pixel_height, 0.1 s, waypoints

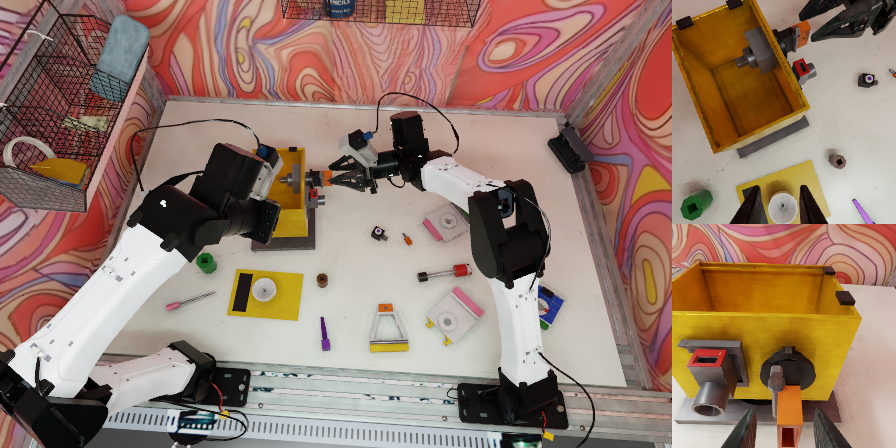R -6 732 527, -97 25 -3, -4 -2 100, 35. L -126 621 363, 24 82 53, 92 -1 -40, 25. Camera 853, 0 88 48, 100 0 0

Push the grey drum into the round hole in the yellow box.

R332177109498500499499 L267213231500499502501
